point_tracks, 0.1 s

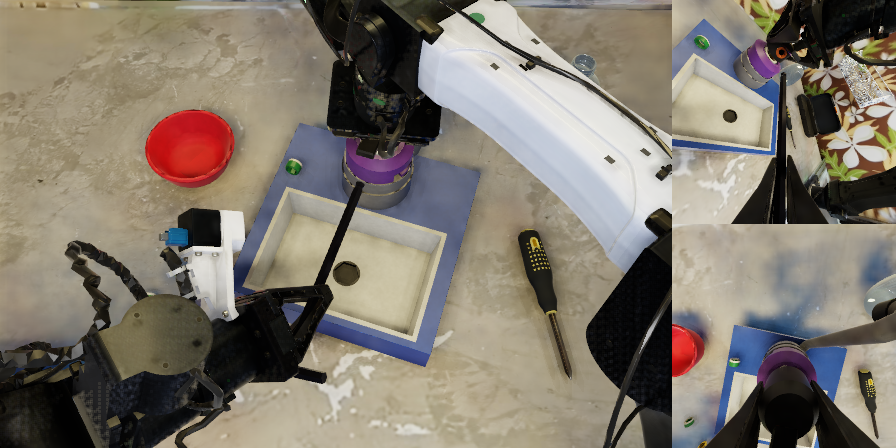R 48 -103 678, 4 12 99, 99 10 -5, 46. L -18 66 576, 69 -37 62, 59 -20 -78, 10. Camera 696, 0 -48 -88
0: (387.0, 86.9, 0.559)
1: (350.9, 121.7, 0.679)
2: (413.7, 127.5, 0.676)
10: (204.9, 367.2, 0.501)
11: (325.8, 297.0, 0.564)
12: (306.5, 300.9, 0.588)

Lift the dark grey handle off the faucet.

0: (386.8, 87.0, 0.558)
1: (372.2, 123.8, 0.678)
2: (391.9, 125.6, 0.677)
10: (204.7, 366.7, 0.503)
11: (321.6, 298.2, 0.570)
12: (308.7, 300.8, 0.586)
